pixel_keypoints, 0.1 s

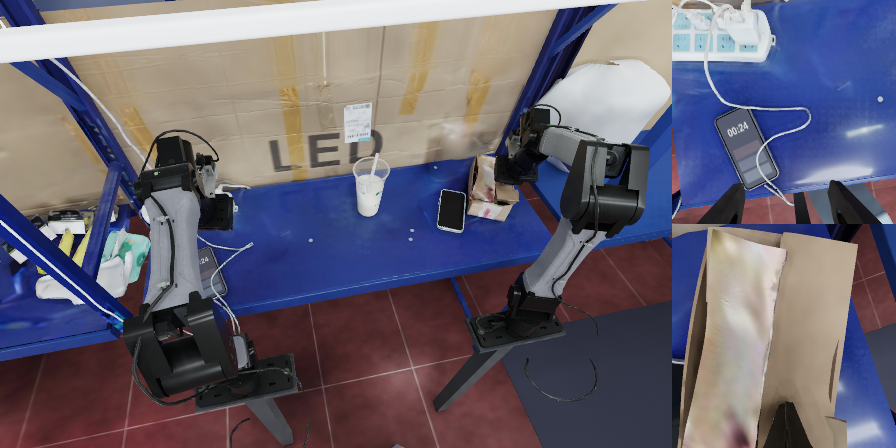R 468 -120 1013, 4 26 96, 99 13 -8, 0. L -258 -8 775, -2 19 98, 100 -4 3, 59. Camera 815, -1 -62 -79

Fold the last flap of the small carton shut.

R683407502662437500669438499 L360475500400493500361496500
